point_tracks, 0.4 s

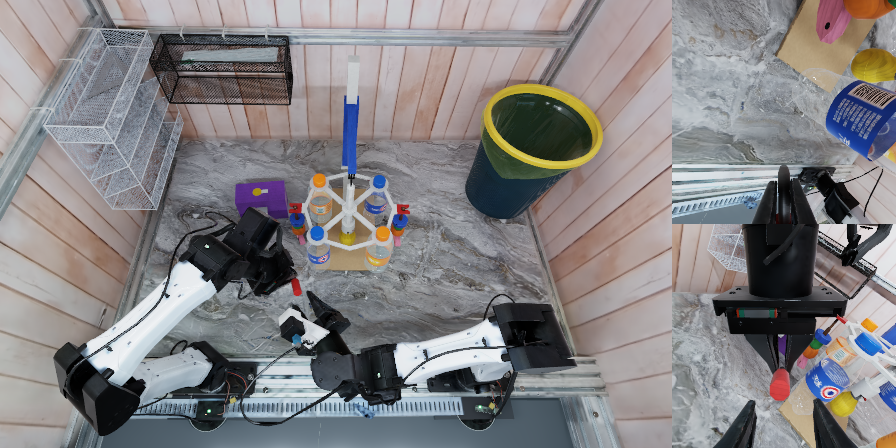R -65 163 751, -51 -66 55, 71 -68 -17, 36. L -100 114 817, 46 27 84, 72 -67 -18, 7. Camera 947, 1 -50 -86
0: (333.9, 353.8, 0.685)
1: (294.9, 312.2, 0.756)
2: (314.0, 294.5, 0.746)
10: (256.0, 265.8, 0.715)
11: (295.1, 271.4, 0.814)
12: (286.6, 279.3, 0.819)

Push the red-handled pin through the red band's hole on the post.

0: (334.0, 354.8, 0.685)
1: (296.1, 312.6, 0.758)
2: (315.0, 295.3, 0.747)
10: (255.1, 265.1, 0.709)
11: (294.1, 271.3, 0.808)
12: (287.9, 277.2, 0.812)
